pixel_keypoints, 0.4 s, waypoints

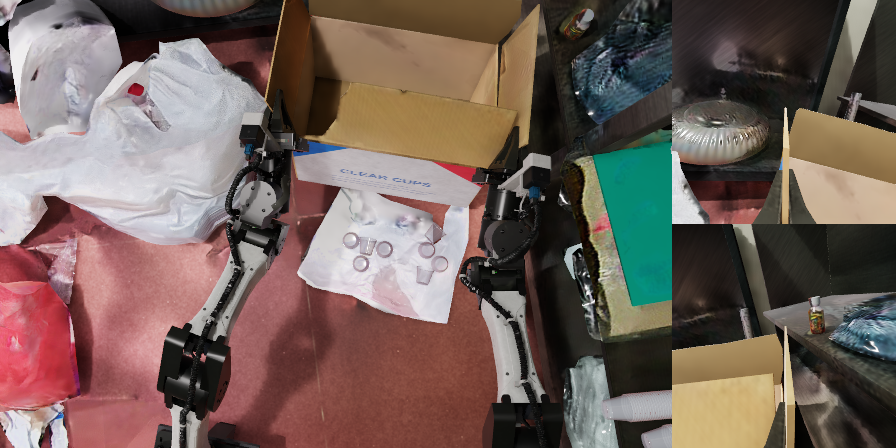R 292 -145 913, 18 -98 -5, 98 18 11, 3. L -97 -212 943, 5 -100 -8, 96 7 -27, 3. Camera 1302, -8 -7 -99

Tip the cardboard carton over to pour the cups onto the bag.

R662475529674370491685372491 L439418539439316503430315503
